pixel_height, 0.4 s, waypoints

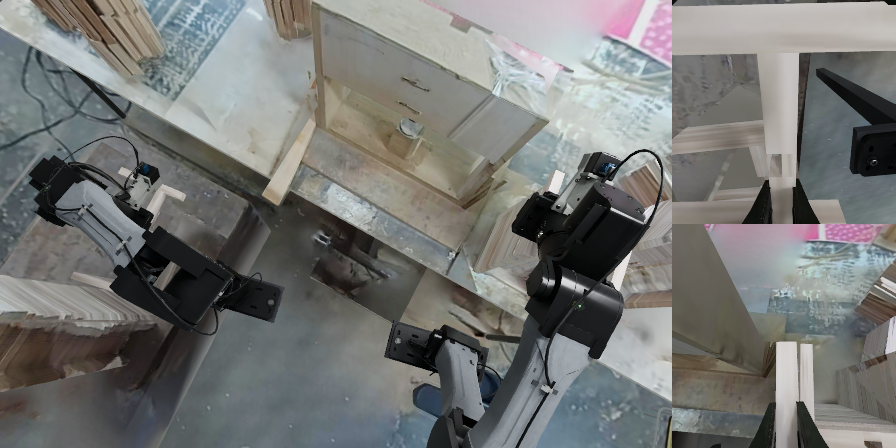R 333 637 180, 30 69 66, 90 1 -43, 15. L -393 855 183, 0 100 -1, 92 0 -39, 15. Camera 968, 0 98 22, 100 -1 0

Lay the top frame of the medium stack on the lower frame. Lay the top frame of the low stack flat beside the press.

R486213335499478500485 L206174085498508498485
